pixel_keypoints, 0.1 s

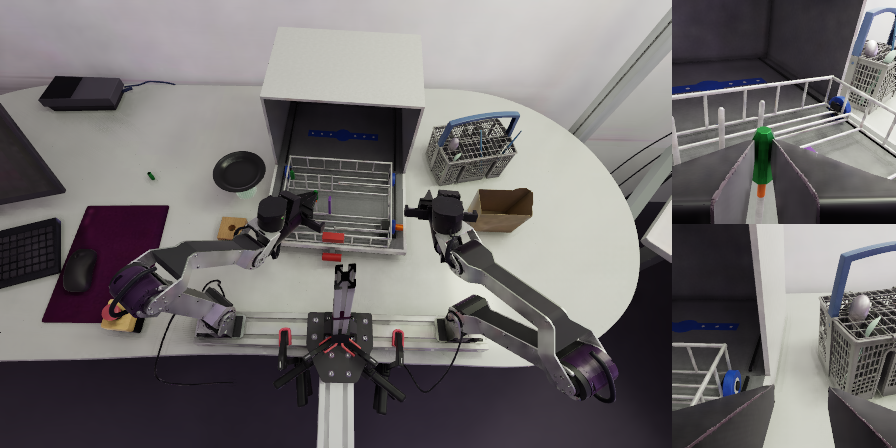R 248 -74 872, 8 -63 77, 100 8 -4, 29. L -59 -72 906, 51 -55 67, 85 44 -29, 11. Camera 920, 1 -48 -88

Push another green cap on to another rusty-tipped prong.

R606501500587455500609457500 L451500512480466515474461511
